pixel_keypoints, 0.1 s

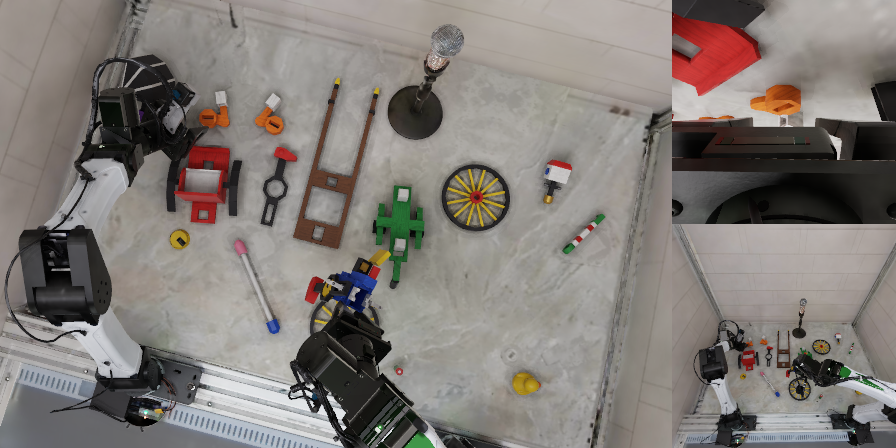R 20 144 904, -7 -49 87, 82 47 33, 32. L -290 -209 1125, 50 -40 76, -71 -69 10, 53. Camera 1139, 0 -13 -99

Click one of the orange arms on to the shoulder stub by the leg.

R520708500503624502522638498 L320368513350325512377363512
